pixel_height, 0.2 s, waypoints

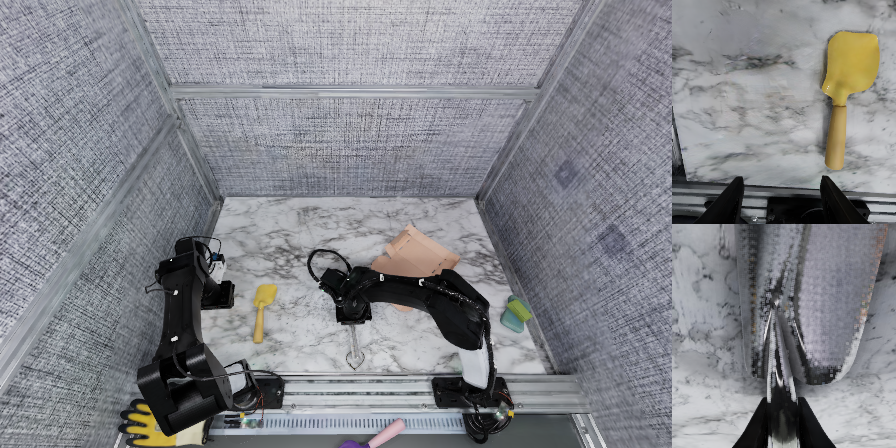R 51 866 319, 0 100 -1, 100 0 6, 21. L -321 748 325, -1 99 12, 100 0 7, 55. Camera 882, 0 77 63, 100 0 0

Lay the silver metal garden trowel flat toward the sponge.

R352321016500500500535 L221304134500500500501
